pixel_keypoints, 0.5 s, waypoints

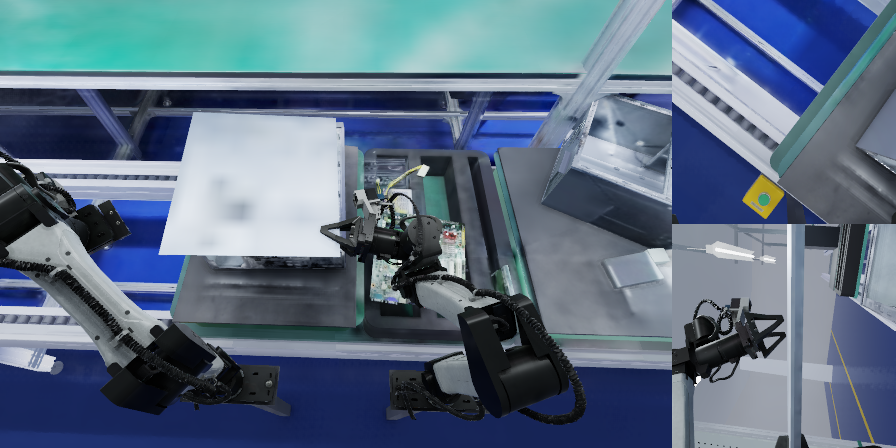R -19 13 699, -98 -20 2, -8 46 89, 2. L -437 31 635, -26 12 96, 81 -52 28, 94. Camera 858, -2 -52 -85

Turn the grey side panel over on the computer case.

R549543570494526587493532577 L226516500
